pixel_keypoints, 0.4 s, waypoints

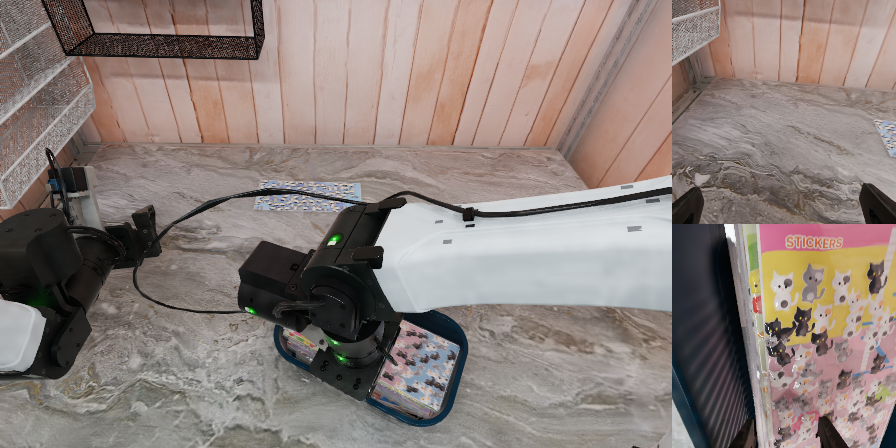R 32 169 486, 11 52 85, 47 -78 41, 36. L -323 -12 579, -12 -55 83, 99 -10 7, 91. Camera 534, 4 -71 -70

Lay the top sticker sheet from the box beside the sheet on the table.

R523653536518734516536678519 L250565500
